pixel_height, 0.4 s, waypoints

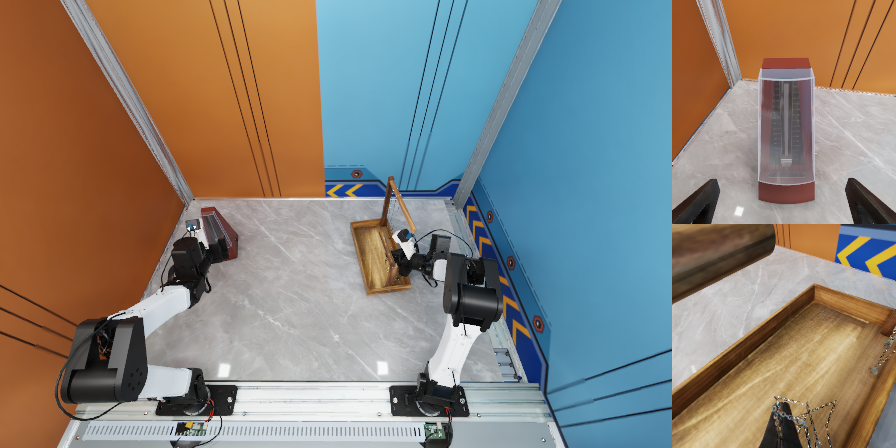R 178 827 554, -74 40 53, 62 10 78, 1. L -413 724 542, -19 36 91, 98 1 20, 92. Camera 881, -1 77 64, 100 1 0

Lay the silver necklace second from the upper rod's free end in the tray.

R388253054502499497499 L208240157500501500501
